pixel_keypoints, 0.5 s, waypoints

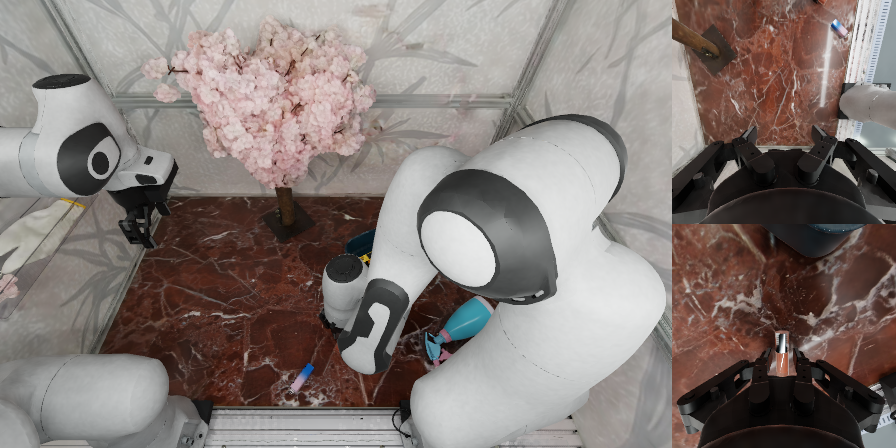R 20 297 854, 2 66 75, 86 38 -35, 34. L -385 10 707, -1 64 77, 2 77 -64, 85. Camera 872, -1 -65 -76

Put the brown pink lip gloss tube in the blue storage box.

R507639504504666497511672511
